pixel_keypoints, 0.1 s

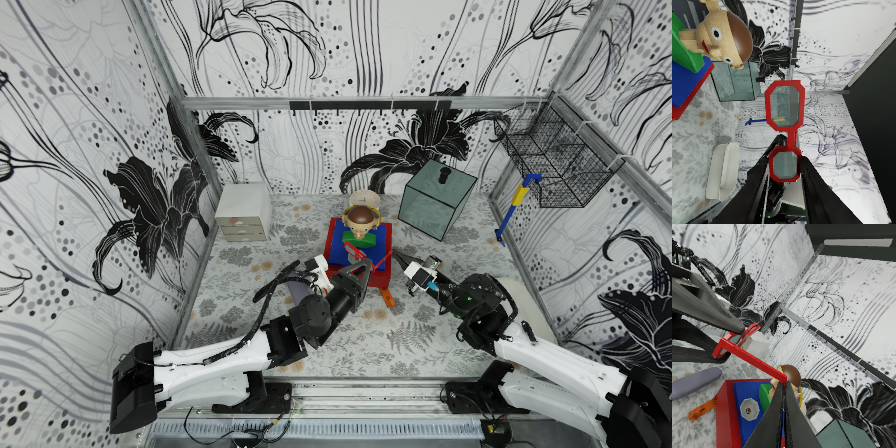R 143 72 690, -76 -59 27, 59 -80 -9, 5. L 69 100 664, 62 -64 45, -3 -60 -80, 29. Camera 901, -1 -63 -77

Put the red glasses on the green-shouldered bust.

R603595501558550501562541501 L497627502531561512530572495
